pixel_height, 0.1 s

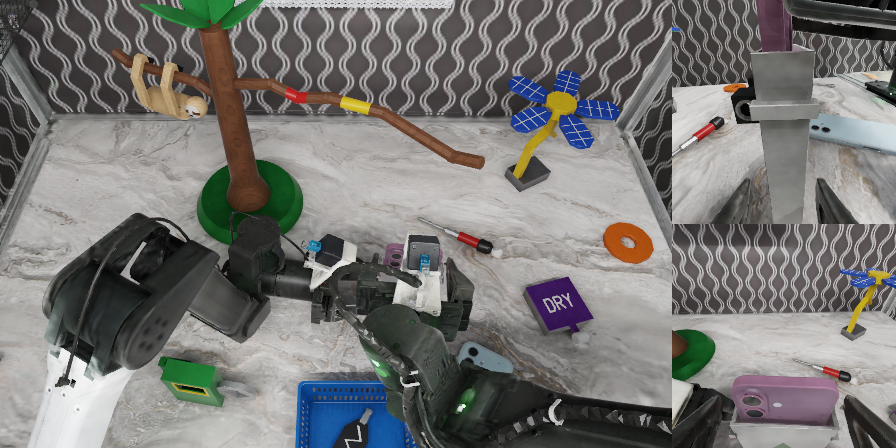R 100 552 321, 10 22 97, 99 -3 -10, 88. L 65 654 337, 99 5 -13, -13 2 -99, 45. Camera 714, 1 82 57, 100 -1 0

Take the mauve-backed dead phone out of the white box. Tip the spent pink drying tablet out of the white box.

R412262165501501502499 L378291058499500501499
